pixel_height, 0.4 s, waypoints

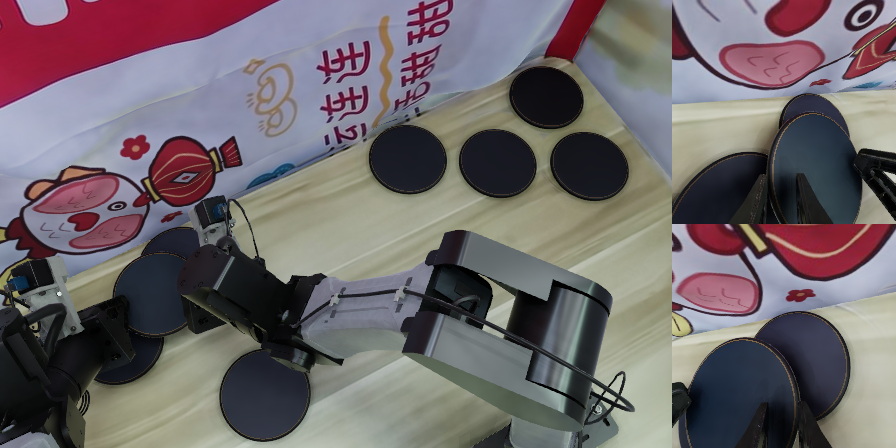R -174 772 263, -60 65 46, 79 42 44, 22. L -270 761 222, 13 62 77, 89 -42 19, 22. Camera 817, 0 92 40, 100 0 0

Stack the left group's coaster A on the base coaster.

R208268032495485502499 L143264059502498496499
